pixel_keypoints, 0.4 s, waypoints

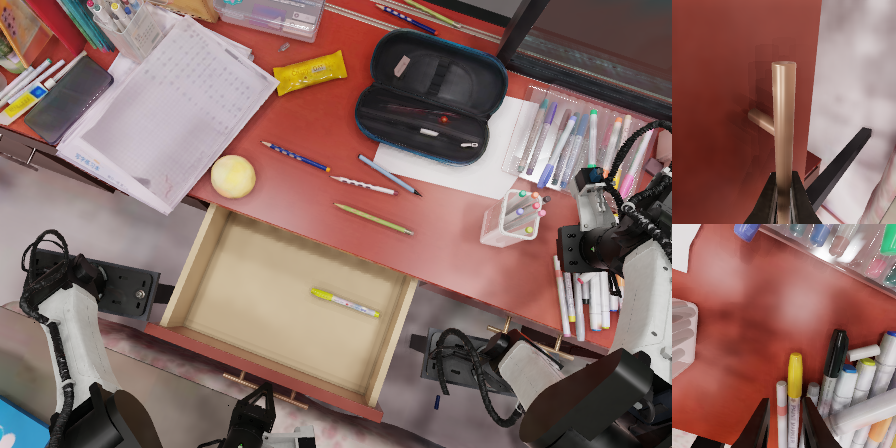R 367 37 820, -1 4 100, 100 -5 1, 23. L -123 295 922, 24 -53 81, -25 77 58, 9. Camera 1027, 0 -17 -99

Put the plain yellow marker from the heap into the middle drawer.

R774534505719528505749527504 L405839500429754497432744503
